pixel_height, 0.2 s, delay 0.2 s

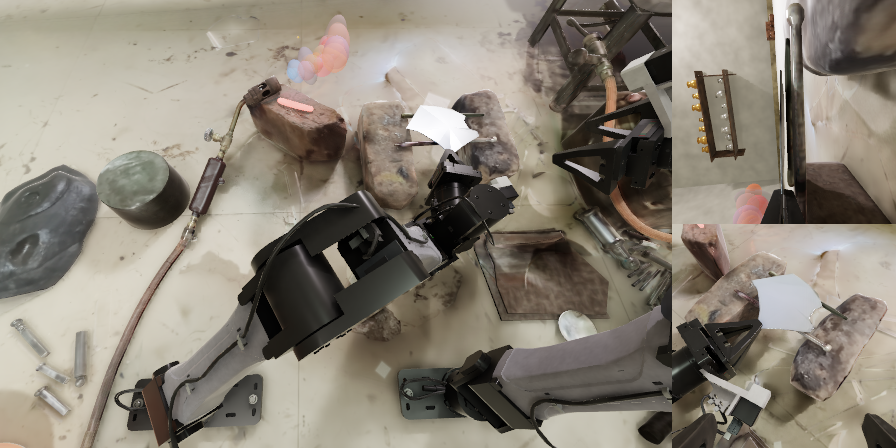R 360 333 286, -53 62 58, 75 1 67, 91. L 225 458 355, 15 9 98, -5 100 -8, 1. Camera 555, 2 91 42, 100 -2 0

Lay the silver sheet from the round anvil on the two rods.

R581141222500500500501 L448155096502498498499
